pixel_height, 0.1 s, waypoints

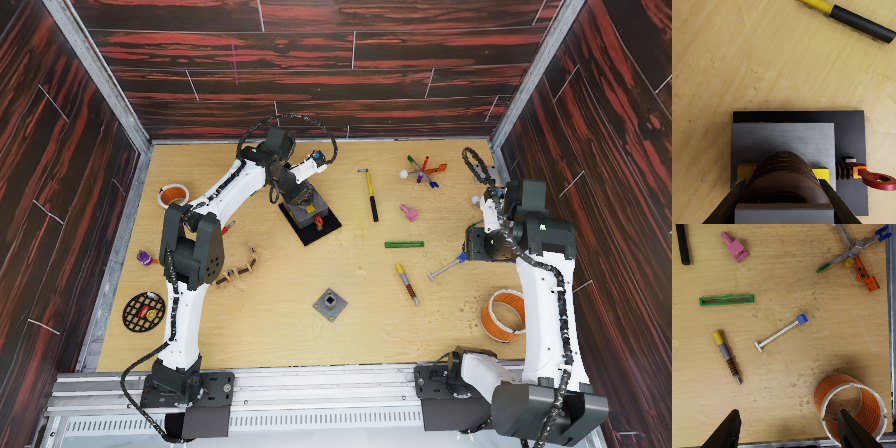R 320 710 356, 1 93 38, 100 0 -3, 62. L -74 841 586, 43 87 25, 53 -1 -85, 49. Camera 936, 1 86 50, 100 -1 0

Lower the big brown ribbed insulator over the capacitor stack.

R480248225500500500500 L305193096501499500515
